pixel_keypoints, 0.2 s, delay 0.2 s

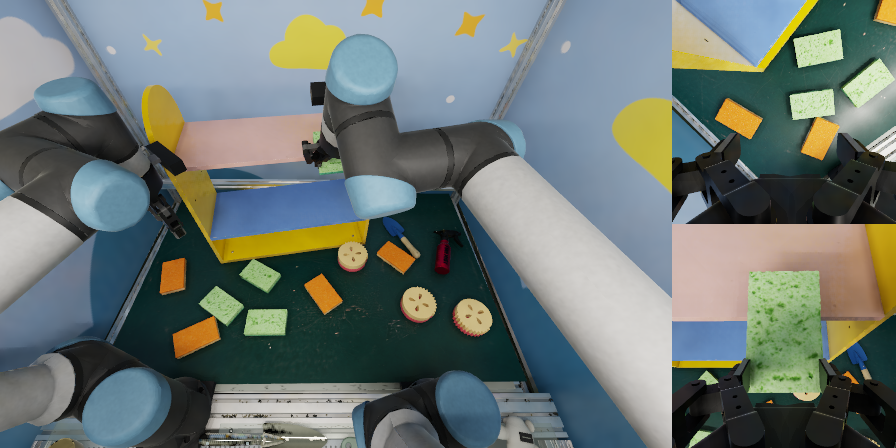R -3 -136 574, -11 11 99, 98 -12 12, 57. L -375 -1 602, -2 62 79, 77 51 -39, 85. Camera 800, 2 -63 -78

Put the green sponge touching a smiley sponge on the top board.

R509311626495364603510362593 L305441500
